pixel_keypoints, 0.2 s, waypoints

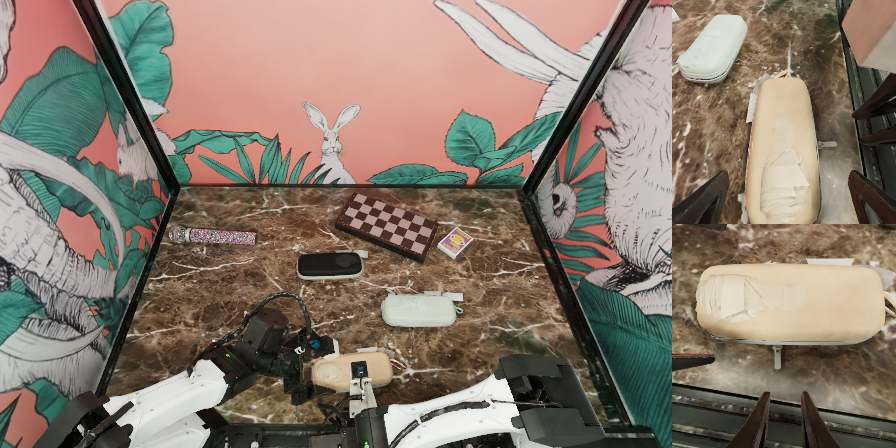R 47 381 772, -6 11 99, 99 -7 7, 25. L -19 309 808, 81 29 51, 12 77 -63, 92. Camera 895, 0 -63 -78

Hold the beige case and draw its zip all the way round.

R530815502512779502530775501 L441706510493758507487675511
